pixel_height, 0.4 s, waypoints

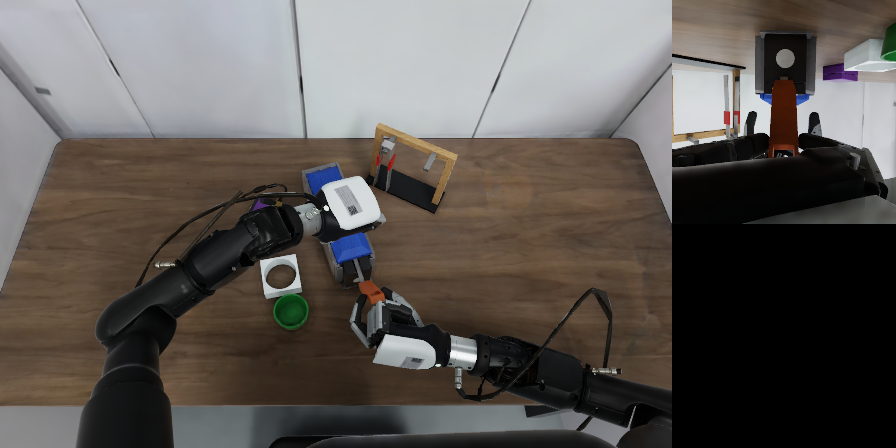R 66 710 246, -29 31 91, -95 2 -31, 23, tips -46 136 168, -42 174 165, -39 123 101, -55 122 97, -76 121 92. L 27 716 365, -3 100 8, 95 0 30, 81, tips 33 104 180, 31 205 175, 27 120 107, 46 120 106, 66 124 106. Camera 828, 0 88 47, 100 0 0

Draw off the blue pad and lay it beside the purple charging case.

R376294128503501501477t500500500i500500500 L349234111500500500497t500500500i500500500
